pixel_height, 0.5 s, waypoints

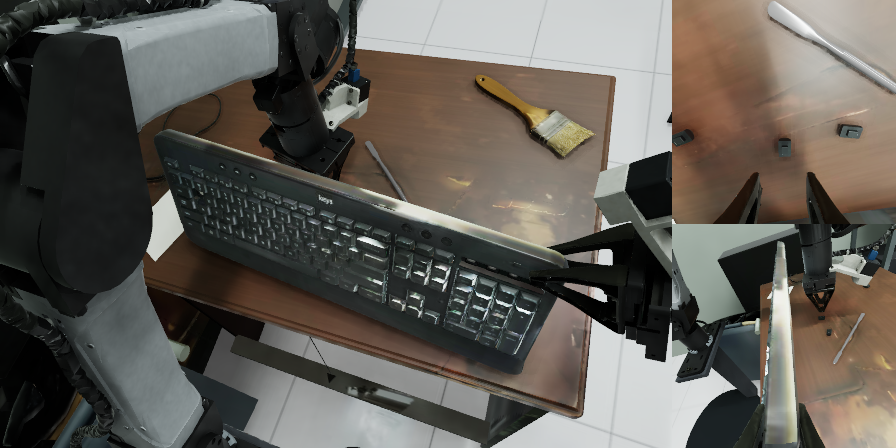R 115 401 157, -88 33 35, 43 23 87, 23. L -109 517 352, 2 100 1, 80 -1 -60, 34. Camera 570, -15 87 47, 99 17 0

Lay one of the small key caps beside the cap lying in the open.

R548268169500500500489 L323181046499503502499
